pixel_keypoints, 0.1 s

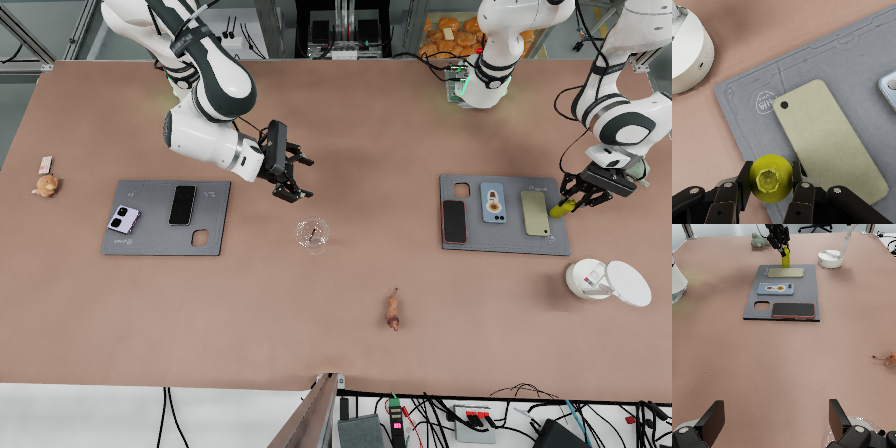R -62 -115 871, 78 21 59, 0 94 -34, 89. L 713 -58 1032, -19 65 74, -86 -47 20, 36. Camera 1048, -3 -34 -94

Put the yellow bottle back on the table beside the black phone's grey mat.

R435413500477405501476465499 L763424486729467484736471490
